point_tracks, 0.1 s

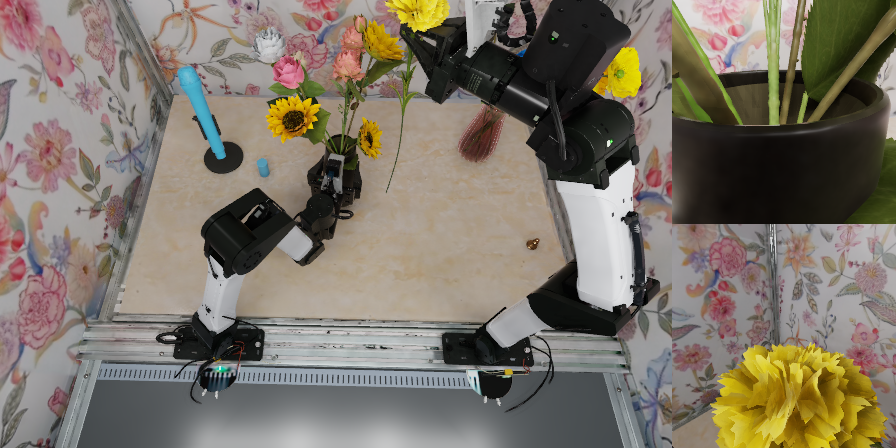R 94 -243 482, -75 -59 31, 66 -66 36, 2. L 11 -148 938, 23 -89 39, 97 21 -9, 83. Camera 907, 1 -46 -89
0: (494.2, 75.7, 0.445)
1: (405.6, 35.0, 0.478)
2: (415.9, 26.8, 0.486)
10: (328.7, 206.6, 0.892)
11: (360.9, 167.9, 0.934)
12: (320.0, 159.6, 0.943)

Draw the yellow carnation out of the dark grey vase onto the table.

0: (488.4, 108.2, 0.502)
1: (409.1, 89.3, 0.564)
2: (417.2, 82.2, 0.571)
10: (328.7, 206.6, 0.892)
11: (352.6, 166.2, 0.935)
12: (328.0, 161.2, 0.941)
